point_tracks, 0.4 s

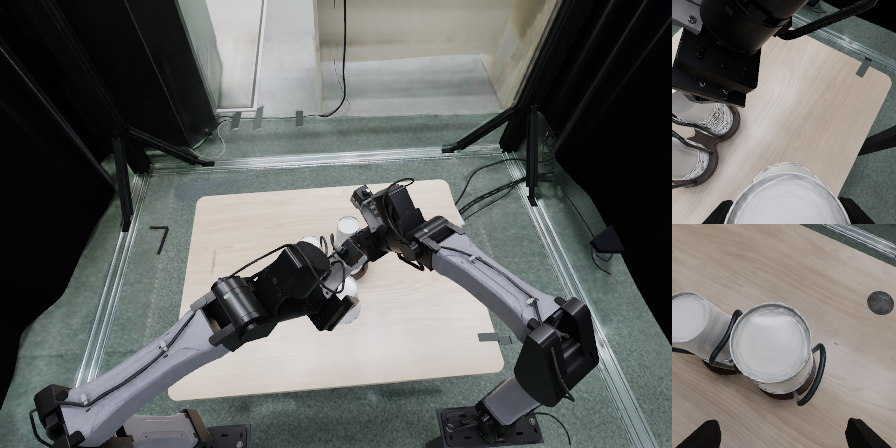R 69 28 878, -37 1 93, 82 -47 33, 72. L 12 122 706, 58 4 82, 61 64 -46, 60. Camera 954, -2 -56 -83
0: (393.2, 237.5, 0.767)
1: (350.1, 246.2, 0.863)
2: (382.3, 226.6, 0.893)
10: (299.5, 298.6, 0.608)
11: (356.4, 306.8, 0.688)
12: (329.4, 275.2, 0.725)

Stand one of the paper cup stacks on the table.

0: (390.2, 233.8, 0.764)
1: (346.2, 240.6, 0.859)
2: (378.5, 220.5, 0.889)
10: (296.7, 300.7, 0.603)
11: (354.8, 307.4, 0.682)
12: (328.8, 276.2, 0.718)
